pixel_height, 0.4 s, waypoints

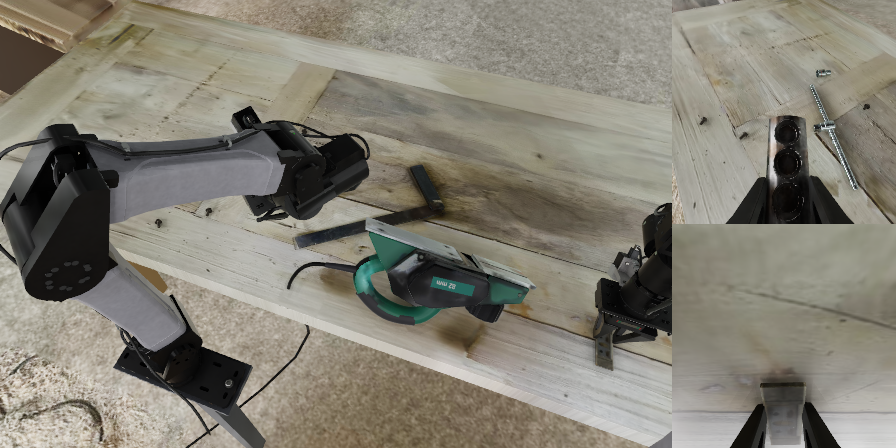R 450 690 270, -6 99 -15, 93 1 -36, 27. L -132 531 486, -47 52 71, 81 -5 58, 32. Camera 705, 0 81 58, 100 0 0

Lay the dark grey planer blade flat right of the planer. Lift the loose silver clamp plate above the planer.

R608331012504499498473 L317165224513533518468
